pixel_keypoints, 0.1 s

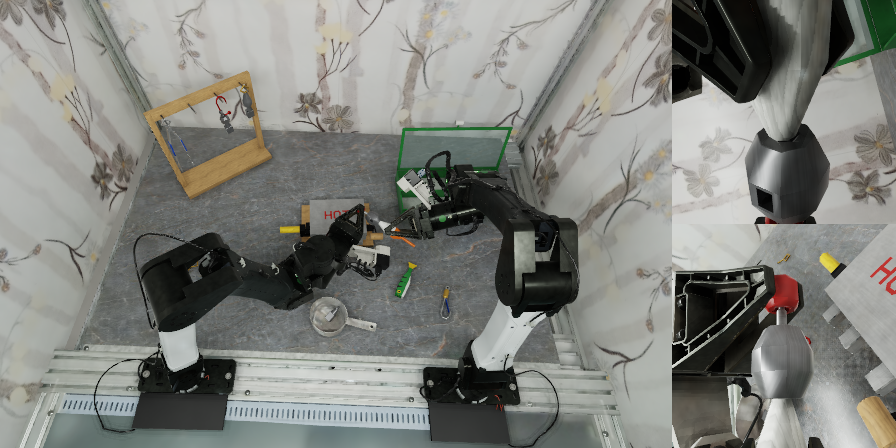R 123 11 859, -94 25 26, 21 -20 96, 24. L 50 -27 860, 50 -73 47, -25 40 88, 16. Camera 903, 1 -53 -85

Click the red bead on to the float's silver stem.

R606483494551504509553500482 L496543496523484485525479502
